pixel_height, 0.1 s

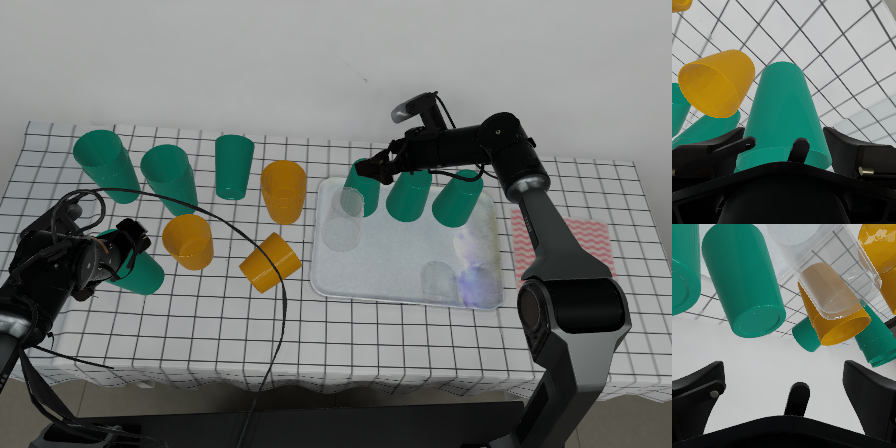R 127 650 465, -67 67 31, -65 -33 -69, 99. L -297 693 278, -11 92 38, -72 19 -67, 78. Camera 838, 7 89 45, 100 -8 0

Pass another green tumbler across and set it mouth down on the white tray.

R383158199488508511501 L127268154500501485459
